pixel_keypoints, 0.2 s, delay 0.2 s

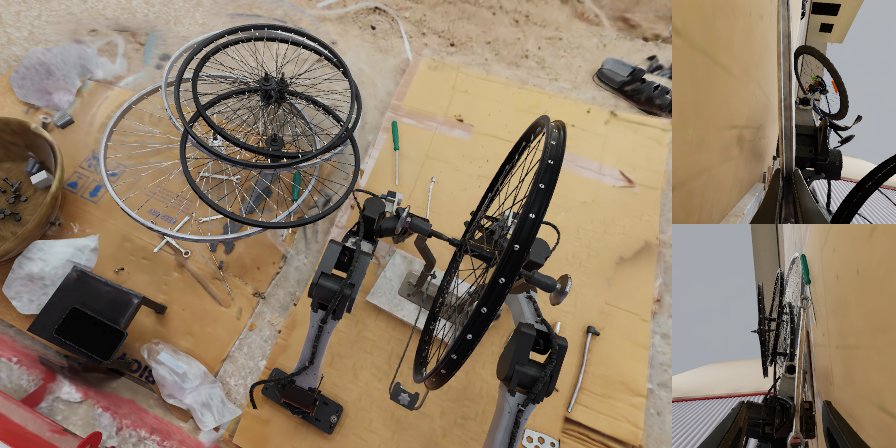R 379 -11 1047, -63 -69 36, -2 48 88, 53. L 251 -3 1061, 97 -11 23, 14 -53 -84, 9. Camera 1040, 0 -41 -91

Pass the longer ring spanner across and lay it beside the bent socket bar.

R667536494639478487629498496 L564503497609496481606500475
